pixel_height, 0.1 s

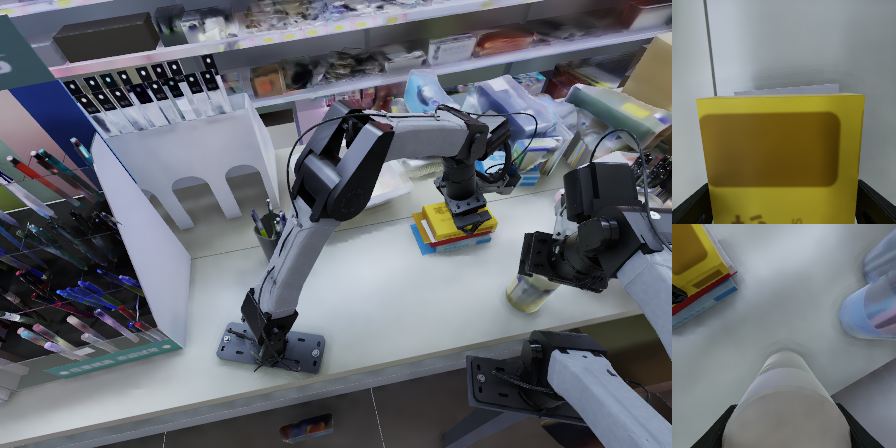R 315 511 298, 14 91 40, 94 0 -34, 64. L 229 574 478, 24 97 7, 16 3 -99, 91. Camera 630, -7 77 63, 100 9 0

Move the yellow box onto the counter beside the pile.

R546267119500500500486 L459216053496499500501
